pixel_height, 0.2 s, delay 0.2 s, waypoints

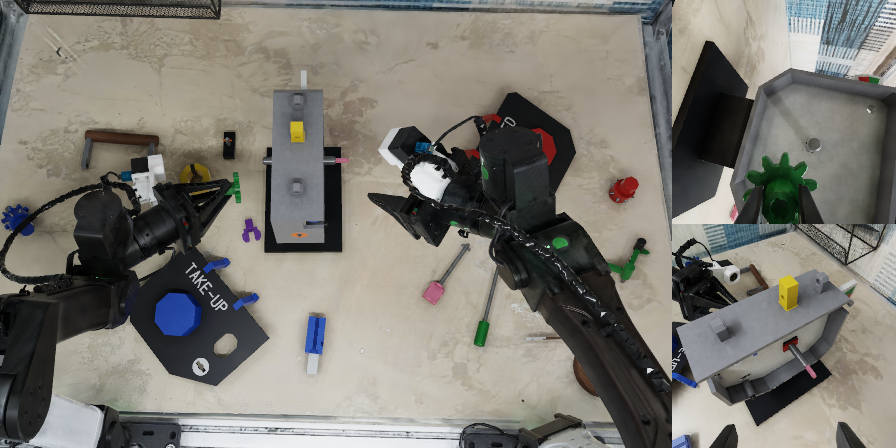R 75 748 294, -72 52 47, 53 -3 85, 57. L -160 886 329, 77 22 60, 9 -96 25, 17. Camera 1002, 1 95 30, 100 -1 0

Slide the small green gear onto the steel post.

R391180254500500500501 L240197128499507488483
